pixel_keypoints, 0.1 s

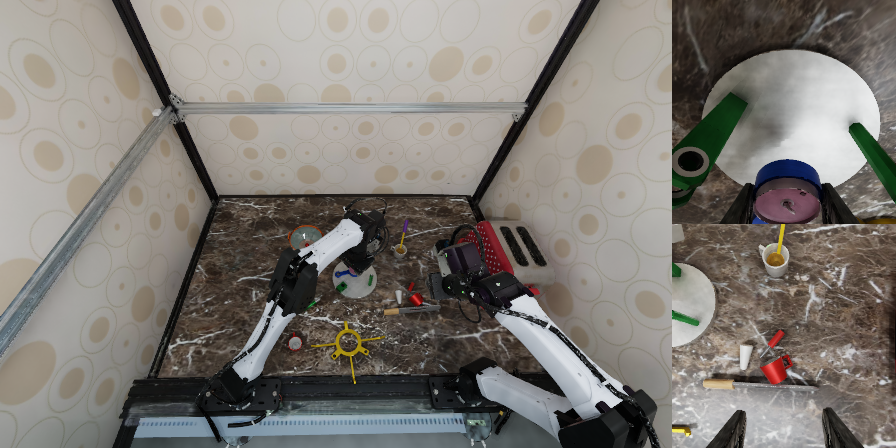R 286 164 786, -9 13 99, 99 -10 10, 52. L 63 151 933, -1 63 78, 70 56 -44, 42. Camera 885, 1 -63 -77

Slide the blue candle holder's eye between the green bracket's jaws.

R622592500589589500611584499 L522540514525576517514561511
